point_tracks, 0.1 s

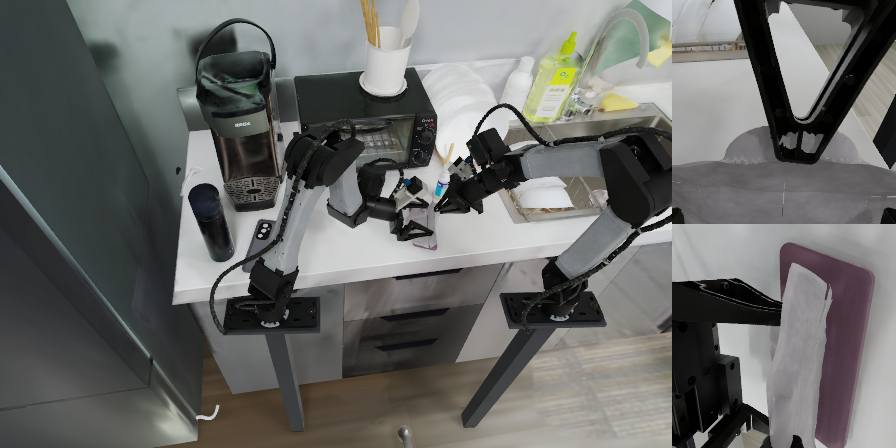R 254 -37 1093, -61 40 68, 79 43 45, 8. L 227 -15 1130, 96 20 19, -3 75 -66, 92. Camera 902, 0 -64 -77
0: (480.6, 186.2, 1.011)
1: (435.9, 206.2, 1.087)
2: (443.8, 211.3, 1.100)
10: (381.3, 208.4, 1.107)
11: (428.4, 235.3, 1.093)
12: (423.6, 202.3, 1.168)

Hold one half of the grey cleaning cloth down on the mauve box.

0: (481.2, 185.5, 1.008)
1: (436.8, 205.4, 1.085)
2: (443.5, 209.7, 1.096)
10: (382.7, 206.7, 1.107)
11: (430.1, 233.4, 1.091)
12: (425.3, 199.9, 1.165)
